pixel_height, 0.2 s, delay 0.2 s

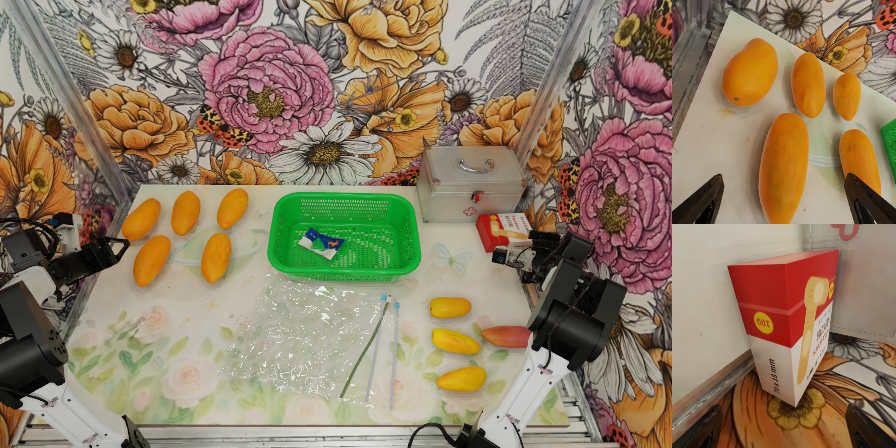R 510 820 624, 9 53 84, 5 -85 53, 89. L -526 756 566, 26 53 81, 87 -49 4, 89. Camera 878, 1 76 65, 100 -1 0

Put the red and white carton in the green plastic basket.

R528249049500500501501 L111251122500500500499
